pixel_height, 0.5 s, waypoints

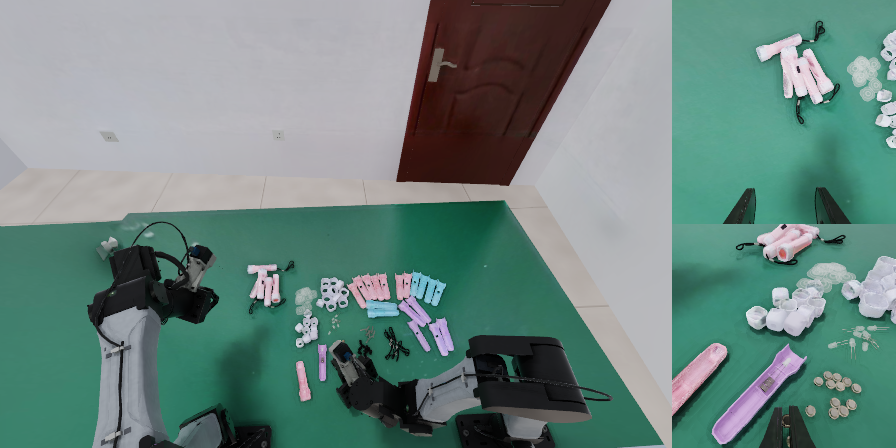R 0 776 247, -61 45 65, 72 -2 69, 6. L -293 609 335, 17 83 53, 95 0 -31, 39. Camera 807, 0 73 68, 100 0 0

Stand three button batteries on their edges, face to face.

R337363034499502501495 L207298198500500500501
